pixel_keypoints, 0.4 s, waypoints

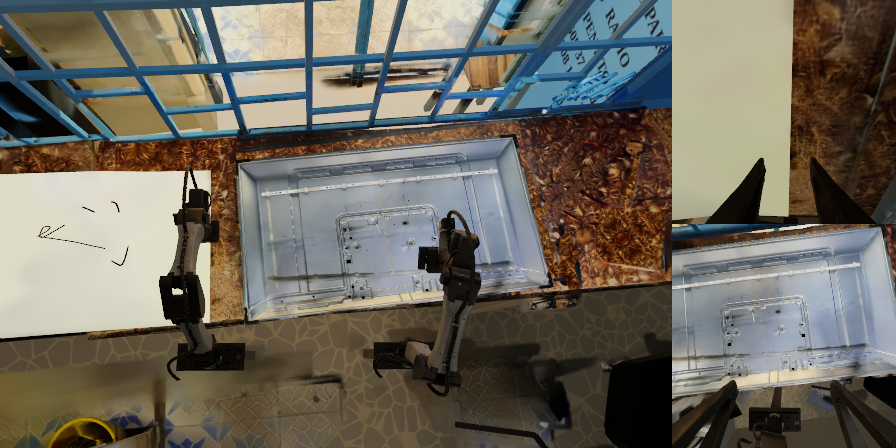R 283 77 1378, -6 -23 97, 100 0 6, 93. L -419 40 1607, -12 23 97, 99 -2 13, 46. Camera 1656, 5 -25 -97

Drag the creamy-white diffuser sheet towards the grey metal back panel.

L369515535382527532365528532
